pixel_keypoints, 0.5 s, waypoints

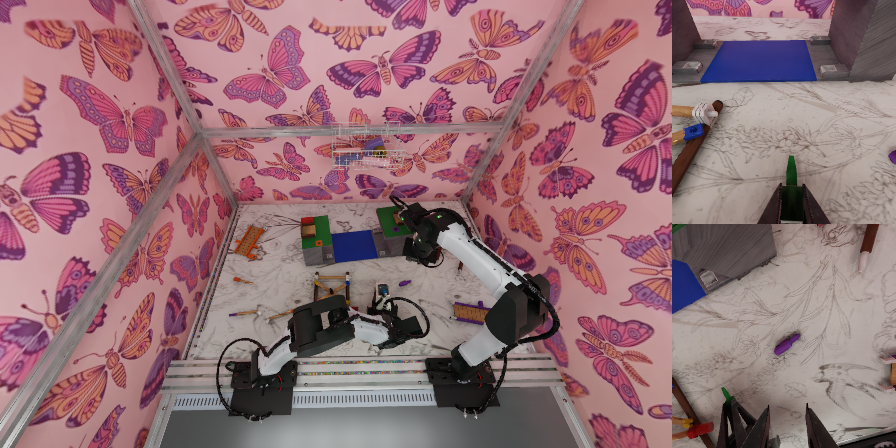R 267 123 819, 7 50 86, 95 24 -22, 24. L 149 260 878, -6 -46 89, 100 -6 3, 13. Camera 886, -1 -64 -77

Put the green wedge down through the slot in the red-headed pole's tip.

R587532500570550501587558499 L549645485545604485539605486
